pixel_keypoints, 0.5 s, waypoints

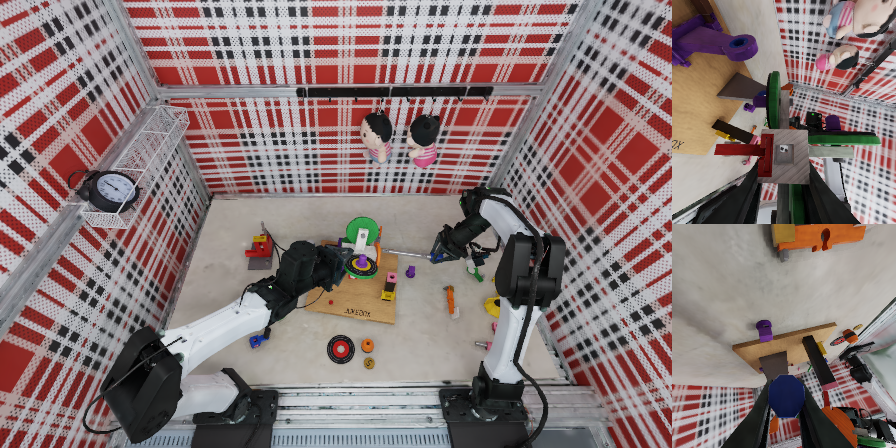R 297 100 892, -53 64 56, -17 56 -81, 26. L 29 87 771, 69 -26 67, 15 -86 -49, 40. Camera 880, 0 -64 -77

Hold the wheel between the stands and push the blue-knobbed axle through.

R628512500597546488599553511 L471578523510547510509555487
